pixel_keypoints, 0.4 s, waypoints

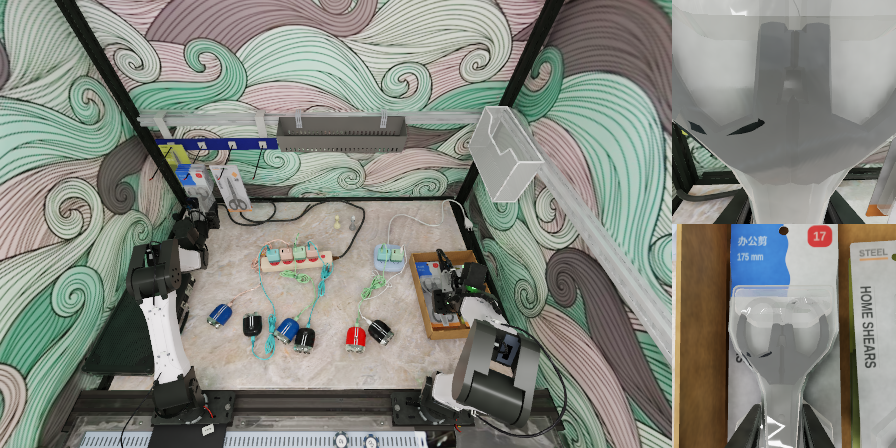R 325 238 895, -4 23 97, 100 -3 5, 29. L -465 -72 1051, 2 -82 58, 100 2 0, 43. Camera 883, -1 -64 -77

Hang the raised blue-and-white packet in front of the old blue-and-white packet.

R622613488598611490611611489 L363514489387474491358473491
